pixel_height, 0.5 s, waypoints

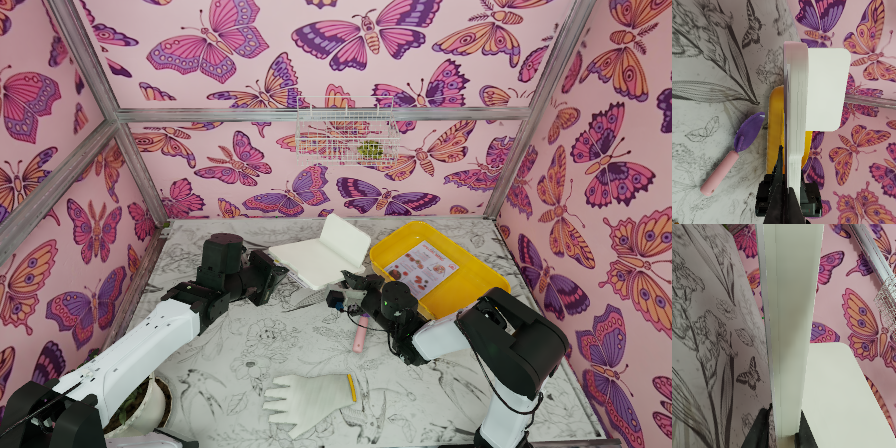R 34 695 508, -61 11 79, 33 -86 38, 12. L -105 627 470, 58 51 63, 34 -86 39, 0. Camera 852, 1 71 70, 100 -2 0

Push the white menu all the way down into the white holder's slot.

R345276156500501500488 L285272222499501500525
